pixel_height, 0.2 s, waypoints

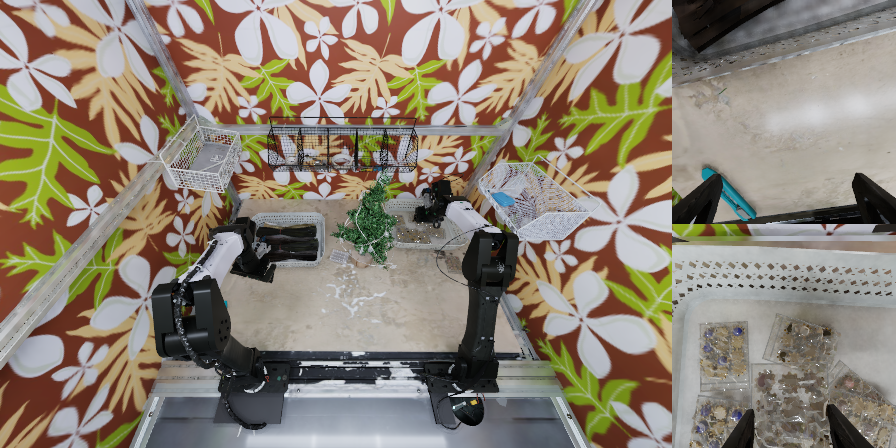R 381 722 620, -3 87 49, 100 0 5, 52. L -272 702 331, -1 100 -1, 97 0 -25, 90. Camera 800, 0 78 63, 100 0 0

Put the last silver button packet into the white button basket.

R418223020499503500486 L258277099500500500501
